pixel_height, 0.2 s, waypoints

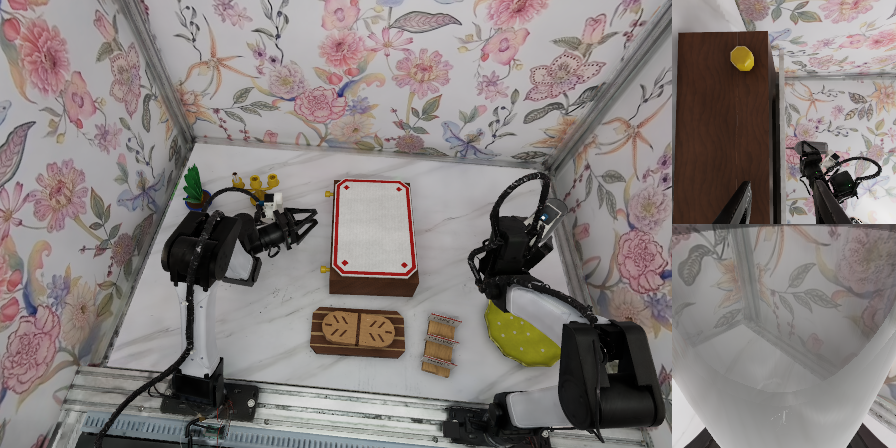R 464 722 454, 75 23 62, 64 2 -77, 60. L -49 798 535, 88 -1 48, 0 -100 -1, 41. Camera 899, 1 84 54, 100 -2 0

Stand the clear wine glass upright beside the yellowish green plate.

R535235165498505499489 L312218101500500500501
